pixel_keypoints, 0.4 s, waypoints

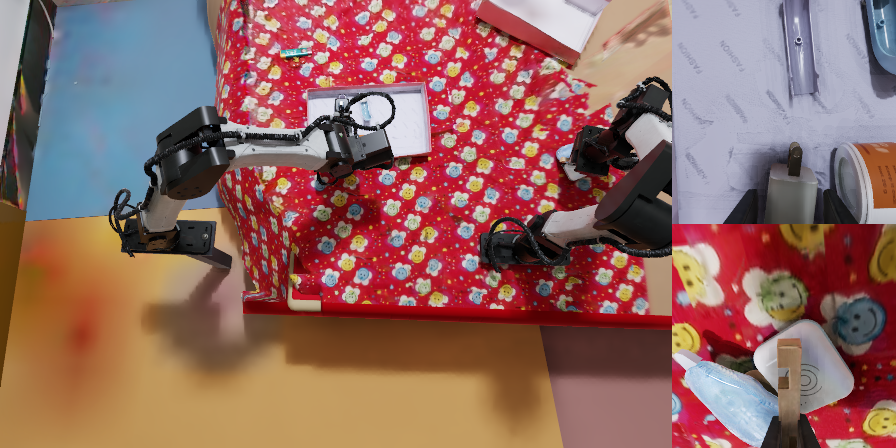R 560 -149 934, 6 9 99, -23 97 -8, 9. L 13 -178 934, 2 -34 94, 100 0 -2, 36. Camera 917, -1 -22 -98

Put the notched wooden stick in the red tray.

R769385485740398486738410488 L503398486518384487492384488
